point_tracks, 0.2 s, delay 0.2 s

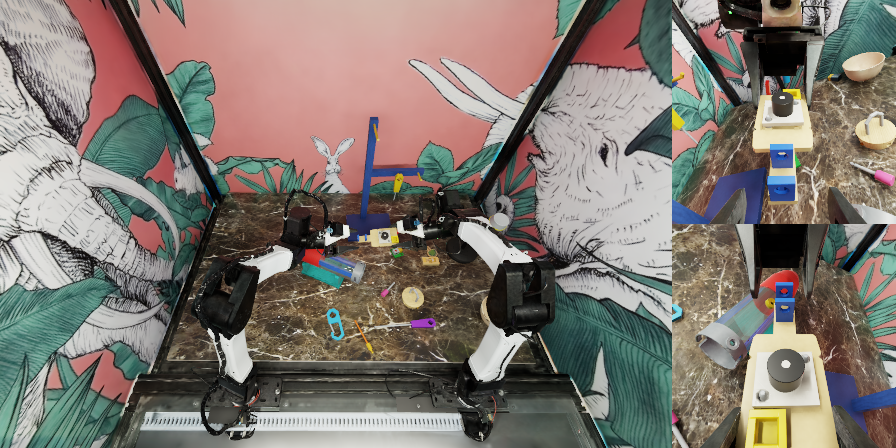R 182 39 851, -87 19 45, -5 -95 30, 56. L 54 48 844, 98 1 21, 6 95 -30, 49. Camera 886, 0 -62 -78
0: (434.0, 229.6, 0.798)
1: (395.6, 248.5, 0.840)
2: (392.8, 224.8, 0.863)
10: (315.0, 239.8, 0.819)
11: (354.5, 250.6, 0.833)
12: (352.8, 228.8, 0.854)

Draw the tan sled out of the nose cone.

0: (434.0, 229.5, 0.798)
1: (394.9, 241.8, 0.846)
2: (393.6, 231.1, 0.857)
10: (320.8, 239.3, 0.831)
11: (359.6, 250.0, 0.846)
12: (357.6, 228.4, 0.868)
